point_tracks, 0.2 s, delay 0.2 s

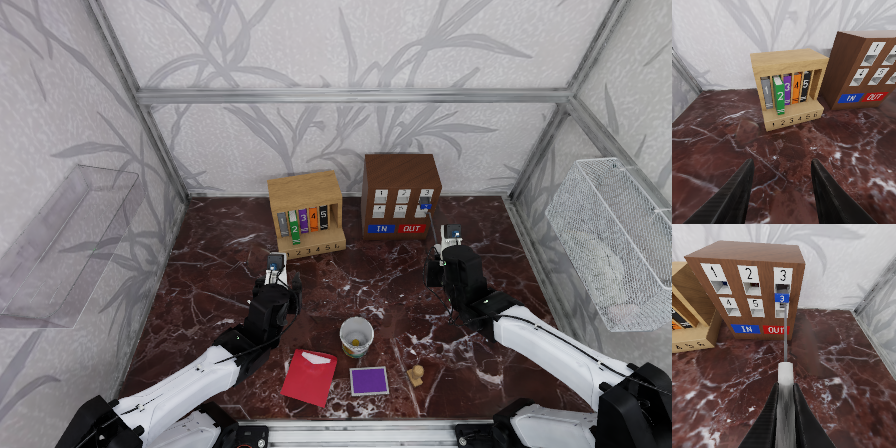R 256 78 857, 2 -38 93, 100 -4 -3, 15. L -122 126 830, 7 -50 87, 100 6 -4, 57. Camera 889, 0 -64 -77
0: (454.9, 282.0, 0.746)
1: (433.0, 256.2, 0.858)
2: (447.6, 255.7, 0.856)
10: (273.2, 313.0, 0.726)
11: (300.5, 277.9, 0.828)
12: (268.6, 275.7, 0.832)

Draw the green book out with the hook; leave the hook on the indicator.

0: (454.6, 280.0, 0.746)
1: (435.7, 254.1, 0.857)
2: (444.0, 253.8, 0.856)
10: (273.2, 313.1, 0.726)
11: (300.5, 278.0, 0.828)
12: (268.5, 275.8, 0.832)
